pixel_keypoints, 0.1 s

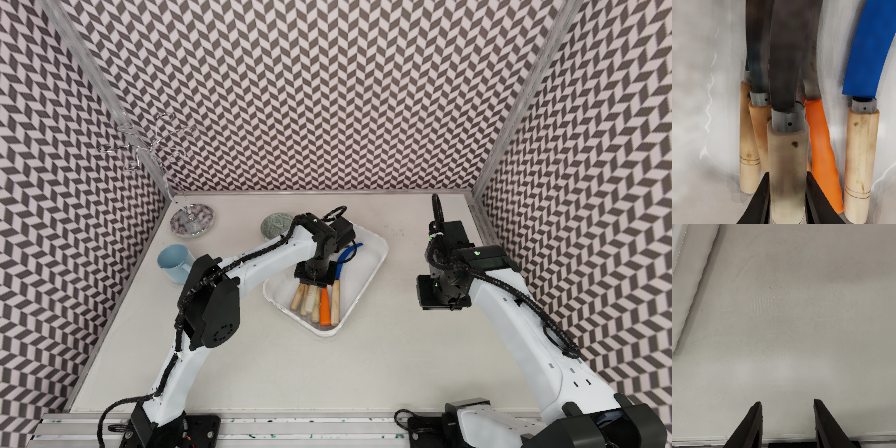R 220 176 673, -2 46 89, 100 1 1, 34. L -60 164 811, -11 57 82, 98 21 -1, 24. Camera 798, -1 -63 -78

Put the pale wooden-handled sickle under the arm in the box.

R613592500584613500605614500 L481561508481592506474589506
